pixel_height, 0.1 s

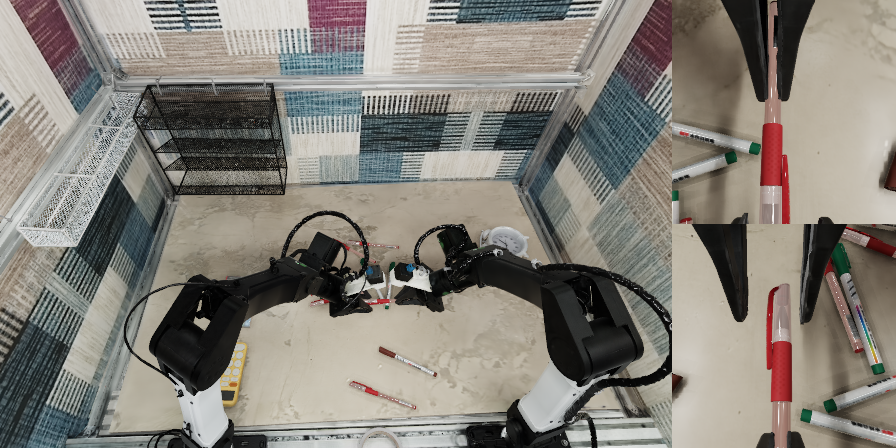R 144 798 414, -75 66 -3, -3 1 100, 8. L 59 799 407, 73 68 1, 3 -1 -100, 32. Camera 880, -1 78 63, 100 1 0

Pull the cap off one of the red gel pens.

R401299083500500500492 L366302081500500500495
